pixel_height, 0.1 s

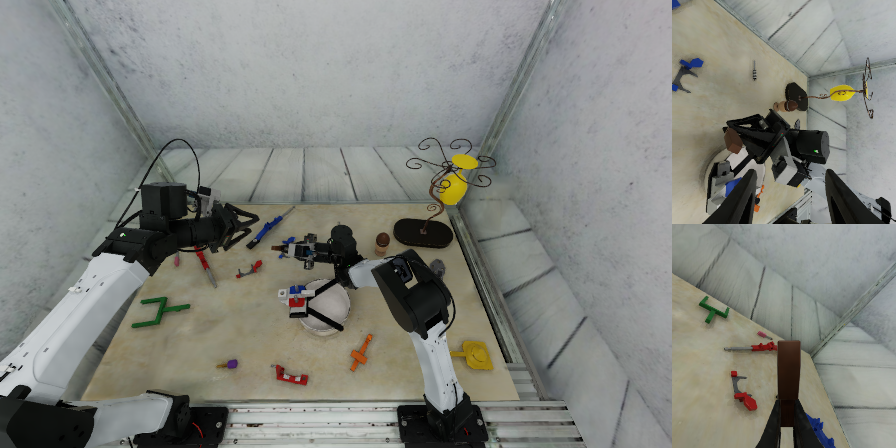R -150 626 454, -99 1 13, 10 -59 80, 9. L -207 478 417, 65 49 59, 55 -83 9, 46. Camera 792, 0 75 66, 100 0 0

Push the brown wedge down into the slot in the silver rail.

R284249166497498500491 L246221325536525528501
